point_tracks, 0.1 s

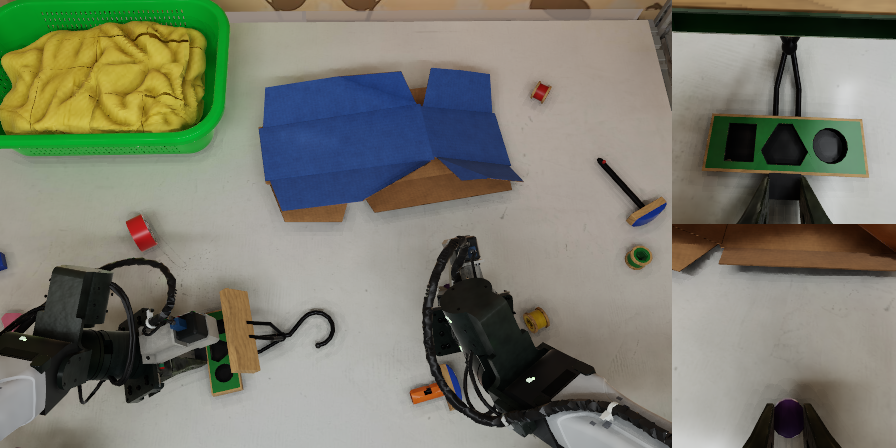R 155 93 826, -14 -35 92, 98 -20 7, 21. L -187 174 814, 66 16 73, 25 87 -42, 22. Camera 834, -1 -40 -92
0: (483.3, 340.3, 0.715)
1: (436.6, 296.3, 0.825)
2: (465.8, 290.0, 0.827)
10: (110.7, 355.1, 0.727)
11: (197.5, 370.7, 0.805)
12: (192.6, 340.5, 0.823)

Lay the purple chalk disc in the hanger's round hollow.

0: (481.3, 335.6, 0.710)
1: (441.7, 289.5, 0.820)
2: (456.1, 286.4, 0.821)
10: (124.0, 364.6, 0.714)
11: (207.6, 350.7, 0.806)
12: (200.9, 337.6, 0.813)
